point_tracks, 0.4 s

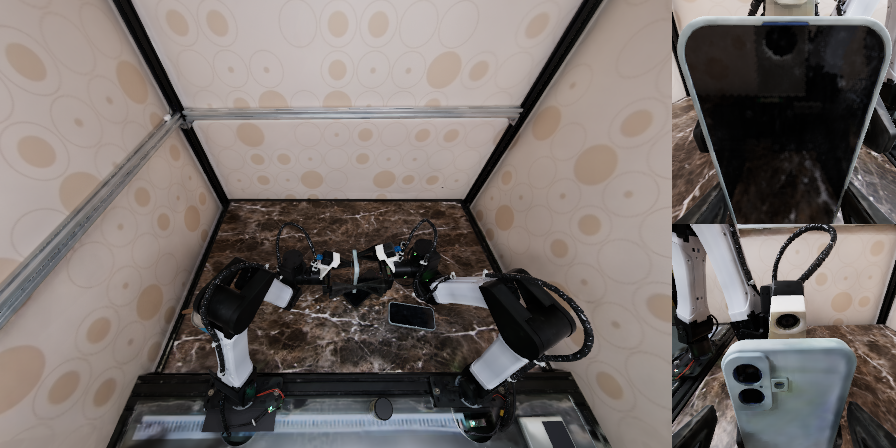R 68 135 687, -100 4 0, -3 -75 66, 94. L 47 158 721, 100 0 2, 2 75 -66, 74. Camera 798, 1 -64 -77
0: (400.3, 268.8, 0.687)
1: (361.3, 288.4, 0.649)
2: (357.6, 254.1, 0.724)
10: (312.2, 275.6, 0.718)
11: (352.3, 289.7, 0.690)
12: (350.5, 262.3, 0.751)

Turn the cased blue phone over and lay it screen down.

0: (398.2, 267.9, 0.689)
1: (359.2, 287.8, 0.652)
2: (355.7, 253.1, 0.726)
10: (312.2, 276.3, 0.718)
11: (351.9, 283.9, 0.704)
12: (350.8, 268.4, 0.739)
